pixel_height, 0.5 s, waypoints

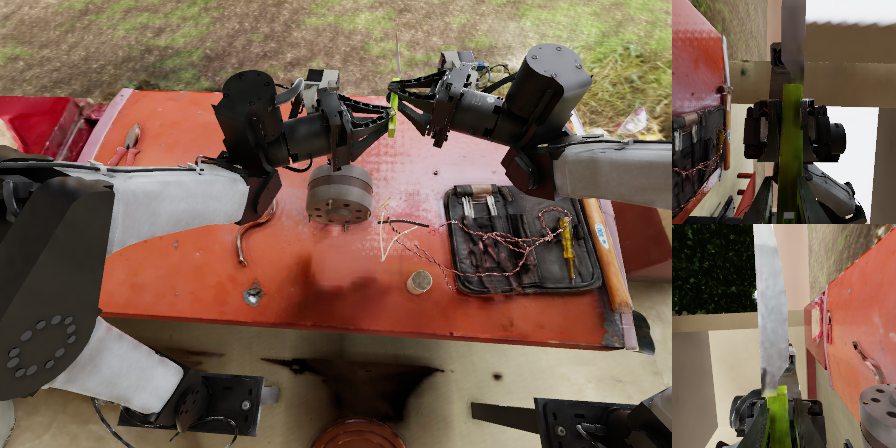R 73 361 385, -91 2 41, 0 100 -5, 17. L 56 361 336, 96 2 29, 1 -100 3, 18. Camera 575, -3 90 44, 100 4 0

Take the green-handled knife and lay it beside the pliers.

R396093215502500499483 L385118216500500500482
